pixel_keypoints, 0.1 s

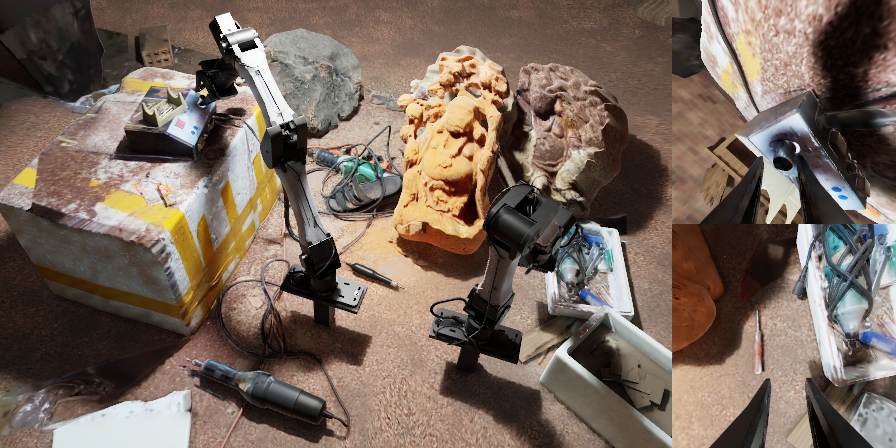R 520 104 1481, 18 30 94, 93 26 -26, 36. L -342 -329 1423, -64 35 68, 47 88 0, 36. Camera 1309, 0 -67 -74

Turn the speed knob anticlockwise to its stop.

R701541500681552501705562499 L391275503372326503364301504
